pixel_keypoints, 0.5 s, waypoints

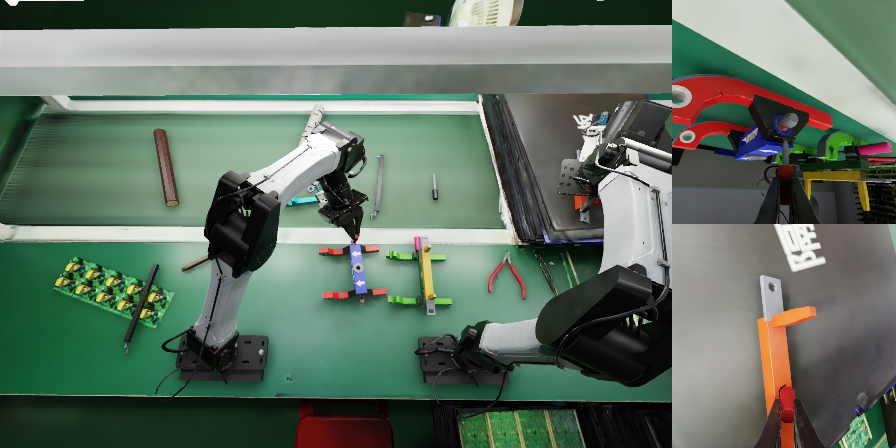R 519 -84 637, 53 3 85, 84 13 -53, 10. L 43 23 732, 33 78 53, 80 -53 28, 10. Camera 773, -2 -38 -92

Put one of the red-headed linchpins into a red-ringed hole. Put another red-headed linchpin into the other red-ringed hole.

R760426500743439496755440504 L500453511521511508514518512
